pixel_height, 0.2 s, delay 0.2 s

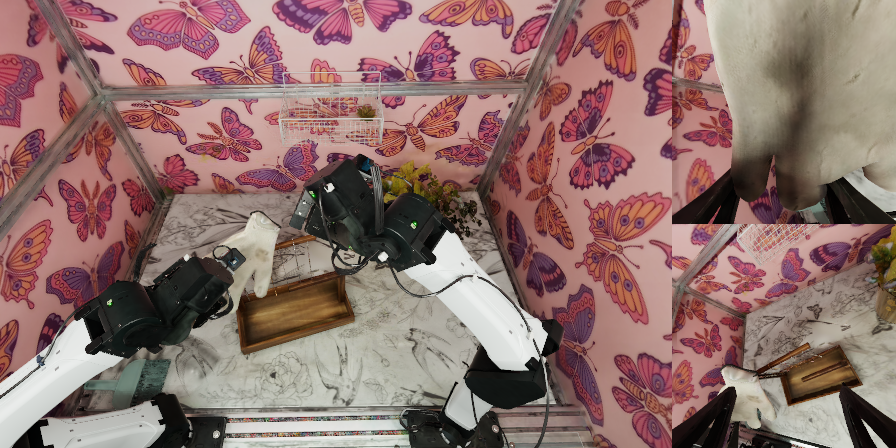R -26 471 402, -34 63 70, 86 51 -4, 95. L -277 582 336, -19 63 75, 60 68 -42, 69. Camera 885, -1 77 63, 100 1 0

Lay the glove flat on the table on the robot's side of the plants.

R316218422494499501500 L219268321522499500459
